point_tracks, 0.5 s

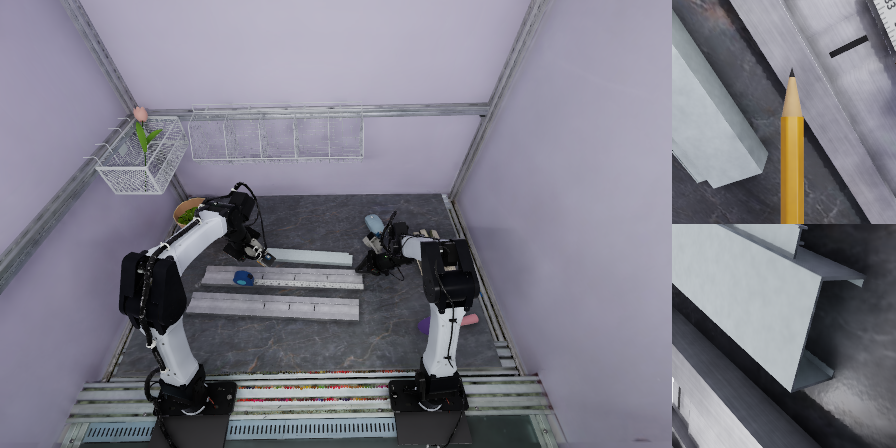R 76 158 966, -78 36 51, 62 37 69, 0. L -279 96 917, 0 48 88, -53 74 -41, 6. Camera 877, 0 -63 -77
0: (389.1, 259.8, 0.905)
1: (356.5, 269.5, 0.960)
2: (359.8, 271.0, 0.973)
10: (238.6, 237.3, 0.812)
11: (247.2, 256.9, 0.912)
12: (252.4, 250.7, 0.922)

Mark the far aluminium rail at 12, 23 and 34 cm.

0: (388.9, 261.7, 0.908)
1: (357.2, 272.2, 0.964)
2: (360.7, 273.7, 0.977)
10: (247.6, 224.4, 0.839)
11: (266.9, 248.0, 0.924)
12: (269.4, 242.8, 0.934)
